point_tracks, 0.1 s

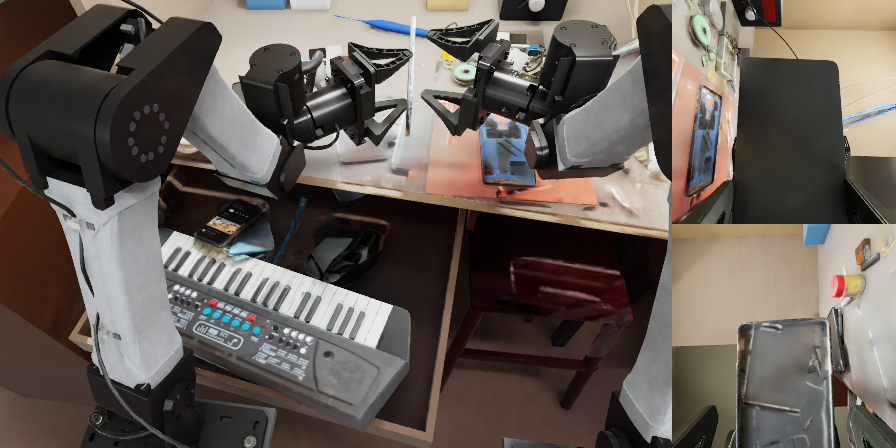R 131 -212 640, -79 -44 42, 8 61 79, 91. L 87 -190 629, 87 -42 25, -6 -60 -80, 75. Camera 560, -8 -58 -81
0: (517.0, 96.7, 0.590)
1: (435.9, 29.4, 0.596)
2: (429.5, 100.9, 0.684)
10: (322.3, 113.7, 0.600)
11: (403.5, 49.0, 0.591)
12: (400.1, 109.3, 0.667)

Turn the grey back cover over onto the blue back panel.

0: (508.3, 94.8, 0.594)
1: (428.6, 26.8, 0.600)
2: (423.1, 98.4, 0.690)
10: (322.2, 113.3, 0.600)
11: (403.4, 52.7, 0.596)
12: (400.2, 106.2, 0.663)
